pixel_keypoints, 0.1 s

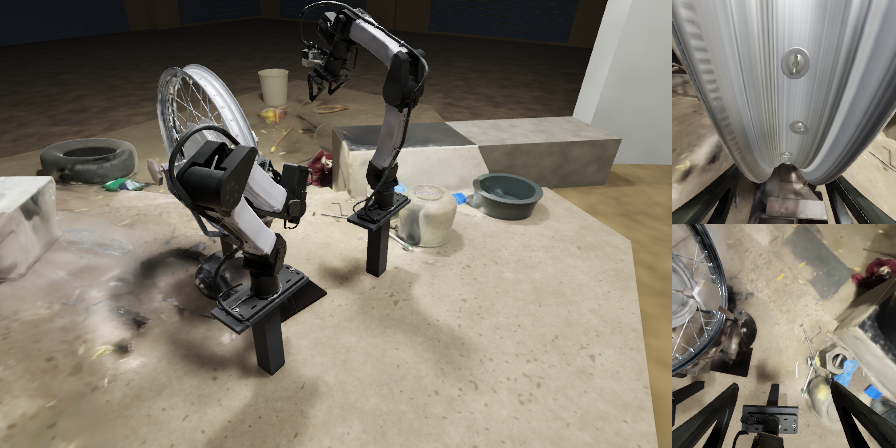R -45 -411 1298, -38 59 71, 59 -43 68, 92. L -223 -73 1111, -68 -18 71, 71 -41 57, 79. Camera 904, 0 -84 -53

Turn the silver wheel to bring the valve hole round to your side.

R500257500 L444462497433446496405462501
